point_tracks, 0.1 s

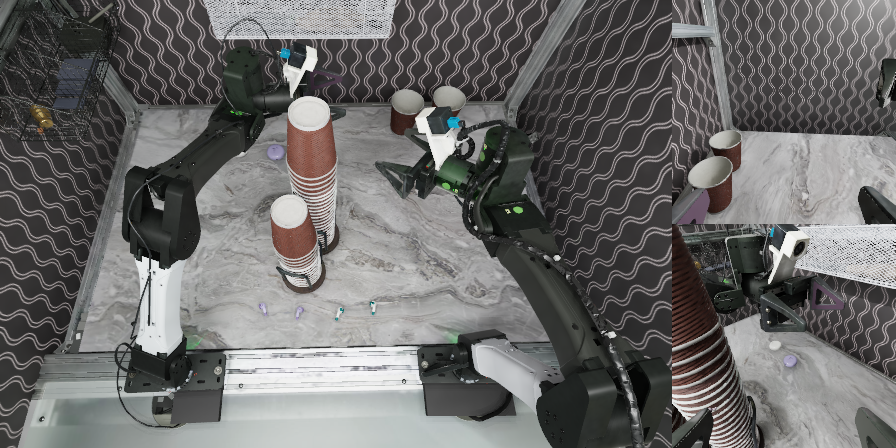R 108 -132 632, -78 -46 43, 62 -68 39, 89. L 4 -259 714, 100 -6 4, 7 89 -45, 90. Camera 830, 0 -43 -90
0: (459.0, 177.1, 0.580)
1: (379.1, 169.0, 0.610)
2: (413.0, 132.3, 0.653)
10: (278.1, 97.9, 0.708)
11: (340.1, 115.7, 0.689)
12: (335.9, 76.2, 0.739)

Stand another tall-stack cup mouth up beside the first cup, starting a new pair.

0: (454.2, 183.2, 0.531)
1: (365.8, 182.8, 0.545)
2: (395.2, 134.9, 0.591)
10: (278.1, 97.9, 0.708)
11: (340.1, 115.7, 0.689)
12: (335.9, 76.1, 0.738)
